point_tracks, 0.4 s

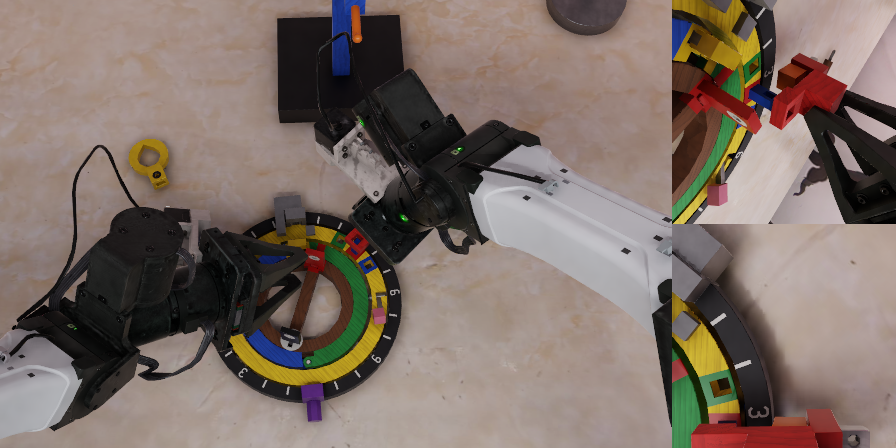R 47 -6 844, -27 15 95, 69 -66 30, 25. L -46 46 793, 78 -19 59, 23 -79 -56, 28. Camera 845, 0 -39 -92
0: (423.0, 197.9, 0.730)
1: (366.2, 233.1, 0.838)
2: (395.1, 204.4, 0.851)
10: (178.9, 300.7, 0.721)
11: (293.6, 251.8, 0.779)
12: (283.8, 288.8, 0.806)

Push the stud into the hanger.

0: (421.2, 203.6, 0.740)
1: (368.6, 233.6, 0.849)
2: (390.6, 211.7, 0.859)
10: (178.8, 300.5, 0.722)
11: (293.7, 251.5, 0.779)
12: (283.8, 288.9, 0.806)
